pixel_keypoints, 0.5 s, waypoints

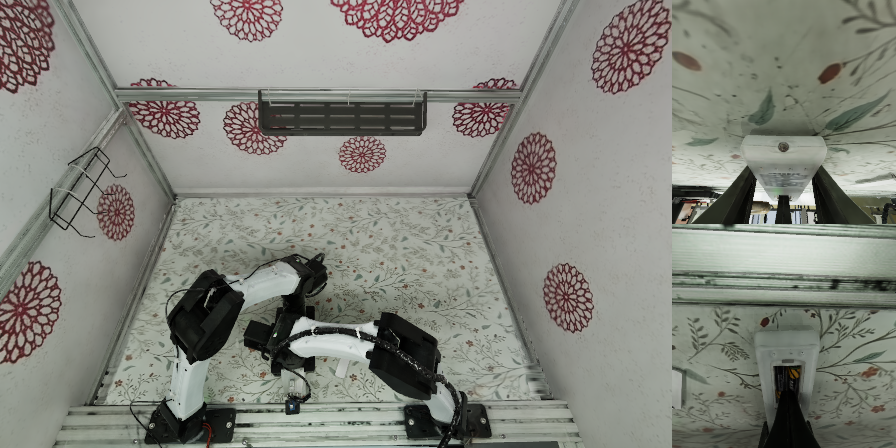R -103 370 833, -2 62 79, -100 3 -5, 0. L -107 315 893, -1 86 52, 100 -2 5, 49. Camera 915, 1 -62 -78

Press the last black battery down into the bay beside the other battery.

R475696433482705453474705455 L459619486479665490444666488
